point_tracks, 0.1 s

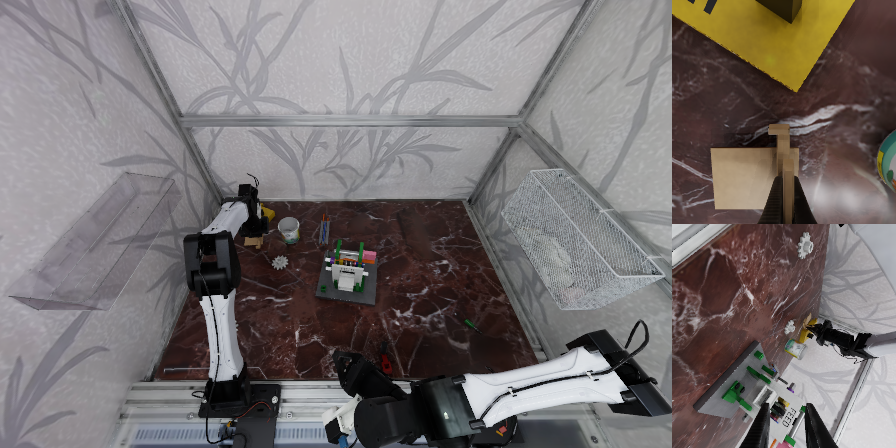R 11 299 535, -62 -13 77, -55 -64 -54, 26. L -300 39 944, -6 39 92, 99 -8 9, 4. Camera 800, 0 -64 -77
0: (382.8, 395.7, 0.443)
1: (346.5, 362.5, 0.548)
2: (335.4, 355.5, 0.523)
10: (251.0, 221.8, 0.834)
11: (262.4, 233.9, 0.945)
12: (256.0, 234.4, 0.943)

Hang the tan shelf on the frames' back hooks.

0: (382.8, 395.7, 0.442)
1: (346.4, 362.5, 0.548)
2: (335.4, 355.7, 0.523)
10: (249.4, 219.0, 0.821)
11: (260.6, 230.9, 0.933)
12: (255.3, 231.4, 0.931)
